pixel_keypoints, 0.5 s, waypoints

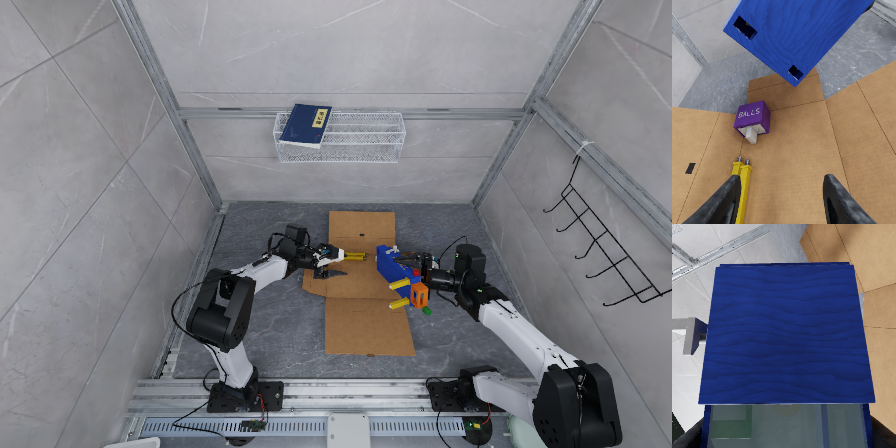R 173 140 762, -94 -8 34, 7 92 39, 84. L 23 128 867, 93 17 32, -4 92 -40, 55. Camera 889, 1 -64 -77

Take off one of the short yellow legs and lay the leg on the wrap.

R607584500562553504561594496 L477583339520590369518555328
